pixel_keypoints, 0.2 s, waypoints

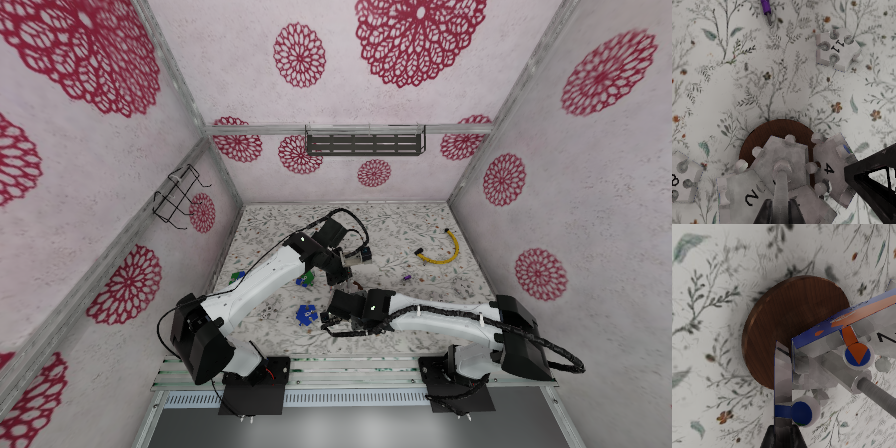R 61 270 675, -9 24 97, -20 -95 22, 8. L 41 160 654, 53 47 71, 17 76 -63, 10. Camera 799, 0 -64 -77

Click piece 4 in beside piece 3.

R526631501518626502517618499 L492560512511585514510577505
